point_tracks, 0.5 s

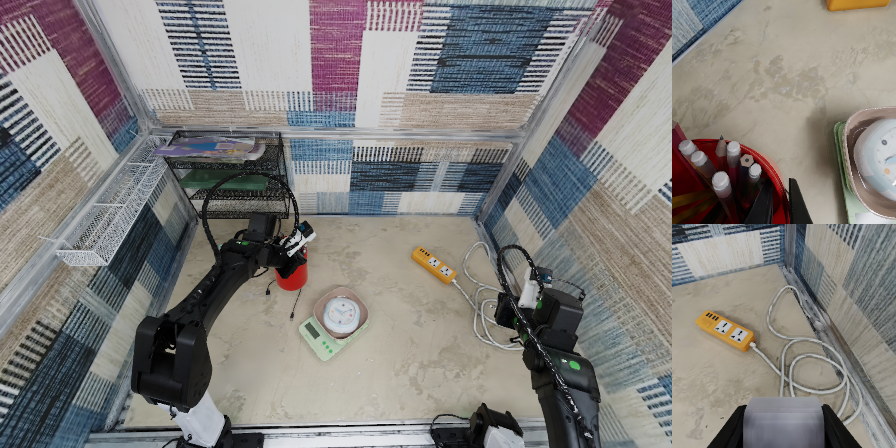R 428 183 707, 25 -22 94, 95 25 -20, 49. L -98 102 836, 53 18 83, 59 62 -52, 10. Camera 872, 2 -67 -74
0: (531.7, 327.3, 0.594)
1: (497.9, 295.6, 0.714)
2: (528.5, 304.2, 0.700)
10: (271.5, 255.7, 0.737)
11: (304.3, 263.2, 0.828)
12: (298.8, 256.2, 0.844)

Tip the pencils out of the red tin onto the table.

0: (531.8, 327.2, 0.594)
1: (507.0, 298.1, 0.710)
2: (519.1, 301.6, 0.704)
10: (219.1, 286.8, 0.688)
11: (261.1, 304.2, 0.754)
12: (261.1, 297.4, 0.768)
